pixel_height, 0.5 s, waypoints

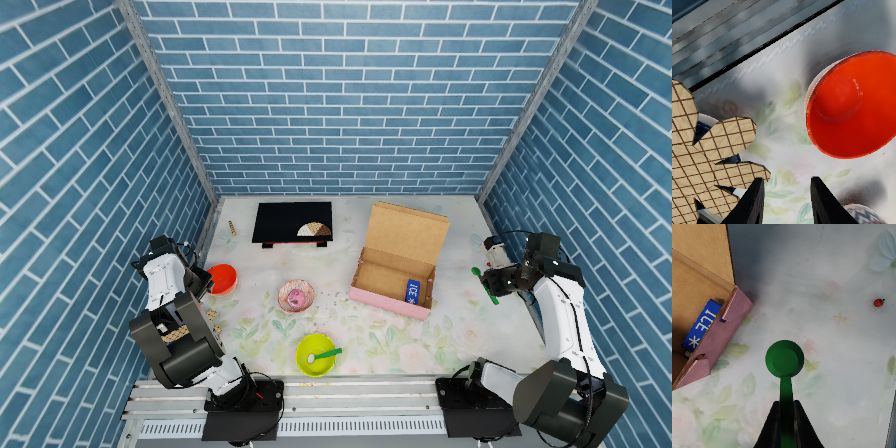R 428 709 389, -13 88 45, 96 1 27, 11. L -379 776 371, 1 99 15, 43 -14 89, 35. Camera 889, 1 77 64, 100 -1 0

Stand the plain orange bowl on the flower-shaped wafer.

R485280181500500500489 L205287107499488494499
